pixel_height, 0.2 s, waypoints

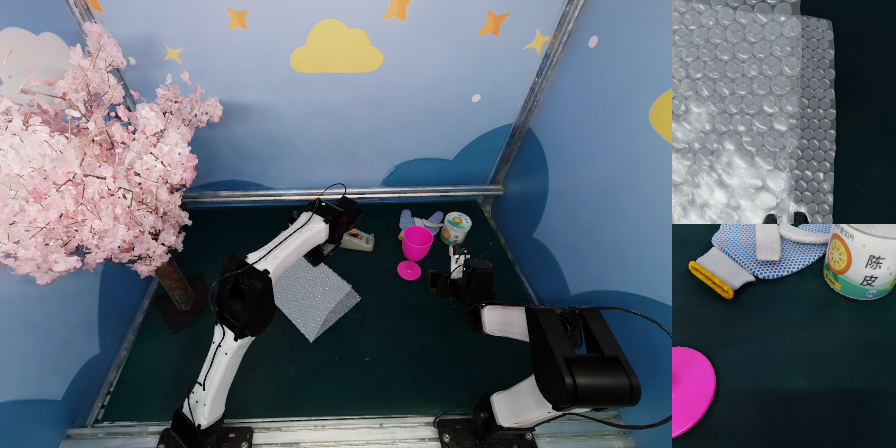R 318 743 519, -2 53 85, 100 -1 2, 97. L -70 697 555, -29 89 36, 69 -7 72, 8. Camera 812, -1 72 70, 100 1 0

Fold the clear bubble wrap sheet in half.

R448274070 L314255115501500500521
